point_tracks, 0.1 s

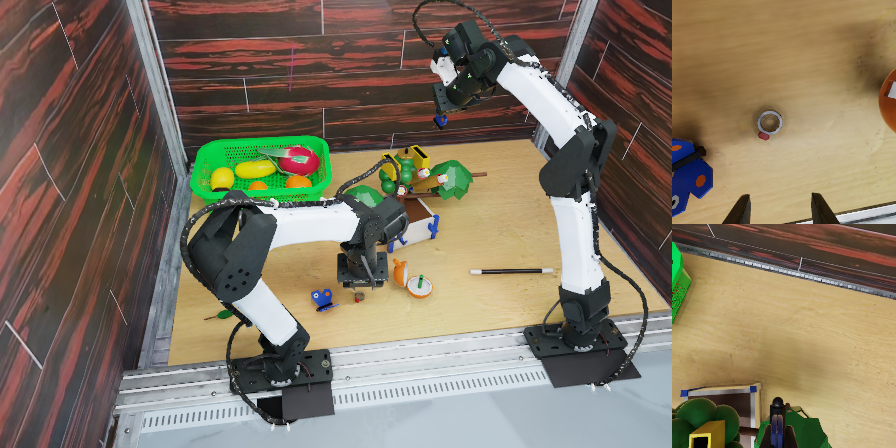R 248 -269 1067, -21 18 96, 94 -23 25, 5. L 60 134 964, 8 58 81, 100 -4 -7, 39. Camera 835, 0 -73 -68
0: (465.0, 86.8, 0.952)
1: (435.9, 111.4, 1.064)
2: (445.0, 109.7, 1.071)
10: (361.8, 257.6, 0.866)
11: (377.6, 286.0, 0.962)
12: (350.2, 286.9, 0.966)

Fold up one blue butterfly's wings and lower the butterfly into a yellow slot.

0: (455.7, 91.8, 0.929)
1: (427.8, 118.6, 1.041)
2: (435.4, 117.1, 1.046)
10: (361.1, 268.4, 0.881)
11: (372.9, 289.5, 0.986)
12: (345.7, 288.2, 0.988)
